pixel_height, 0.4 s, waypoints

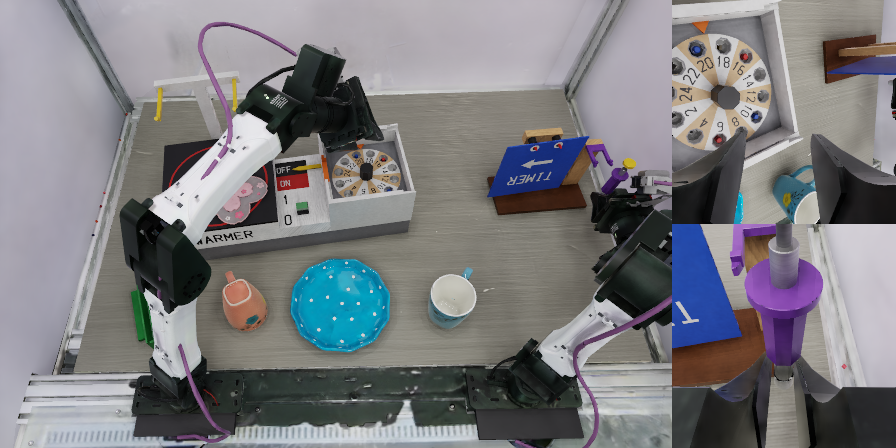R 517 839 556, 3 12 99, 100 4 -4, 14. L 30 675 586, 49 66 57, 83 -56 -6, 48. Camera 938, -3 86 51, 100 3 0

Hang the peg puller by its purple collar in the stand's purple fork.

R600196095501497498486 L365148214466468498501
